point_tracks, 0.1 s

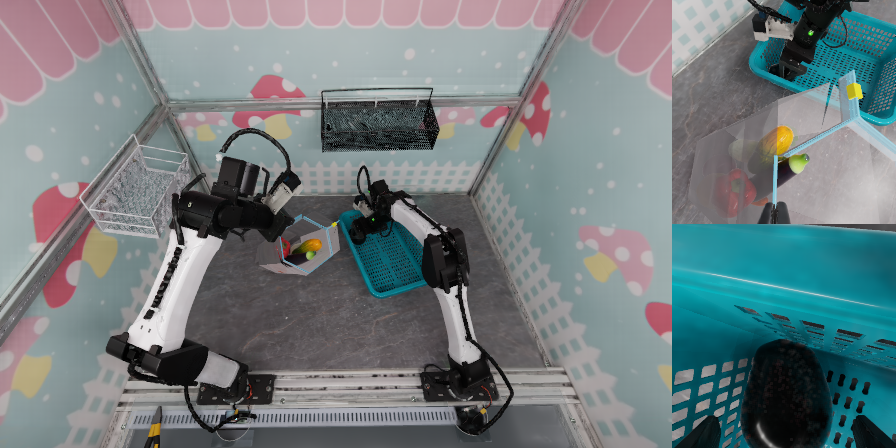R 94 33 1026, -42 43 80, 82 -21 54, 76. L -114 -8 675, 49 8 87, 68 60 -43, 1. Camera 876, 0 -63 -77
0: (378.8, 218.5, 0.929)
1: (351.1, 235.9, 1.000)
2: (371.1, 230.0, 1.051)
10: (252.6, 215.4, 0.570)
11: (292.0, 223.2, 0.670)
12: (286.8, 218.2, 0.679)

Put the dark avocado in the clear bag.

0: (377.6, 219.4, 0.947)
1: (350.2, 235.6, 1.019)
2: (370.0, 229.6, 1.070)
10: (252.6, 215.4, 0.571)
11: (291.8, 223.1, 0.671)
12: (286.9, 218.3, 0.679)
